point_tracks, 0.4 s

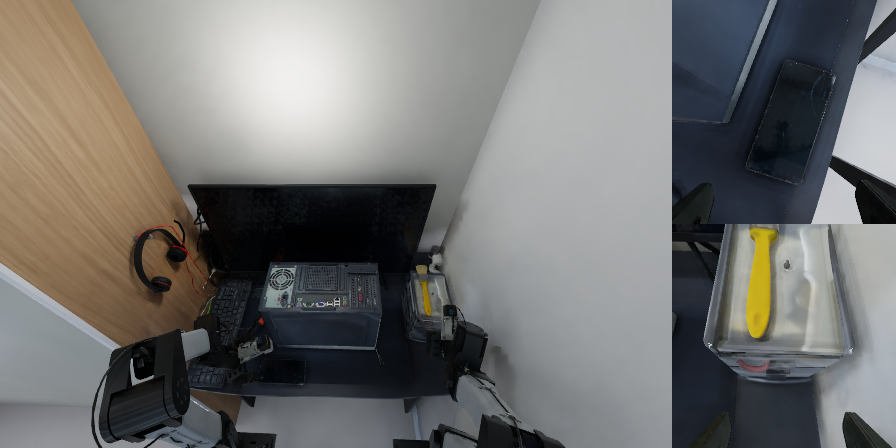R 319 329 790, 14 -4 99, 99 -1 -14, 70. L -238 419 801, 52 48 70, 31 66 -68, 90. Camera 984, -2 -70 -71
0: (454.7, 355.0, 0.671)
1: (427.0, 333.1, 0.797)
2: (458.3, 334.7, 0.784)
10: (225.2, 357.0, 0.716)
11: (259.5, 381.2, 0.764)
12: (255.8, 344.3, 0.838)

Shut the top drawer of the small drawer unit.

done
